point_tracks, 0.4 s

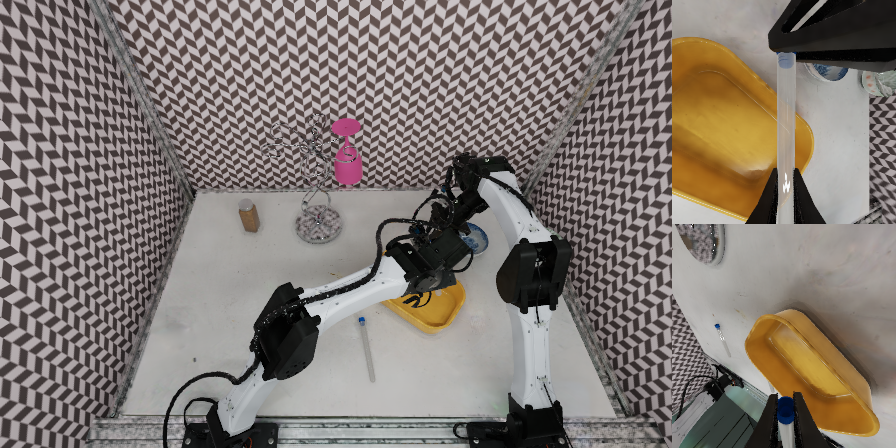R 237 38 903, -53 63 58, 85 34 40, 14. L 233 122 833, 39 15 91, 90 -28 -34, 12. Camera 878, -1 -63 -78
0: (462.5, 208.4, 0.834)
1: (423.3, 236.7, 0.896)
2: (433.1, 241.0, 0.910)
10: (426.3, 274.7, 0.724)
11: (441.2, 274.1, 0.828)
12: (427.6, 277.3, 0.839)

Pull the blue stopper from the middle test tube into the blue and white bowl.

0: (463.7, 207.9, 0.837)
1: (421.8, 234.7, 0.897)
2: (437.3, 241.4, 0.918)
10: (425.8, 275.8, 0.724)
11: (438.1, 275.7, 0.830)
12: (429.7, 277.7, 0.836)
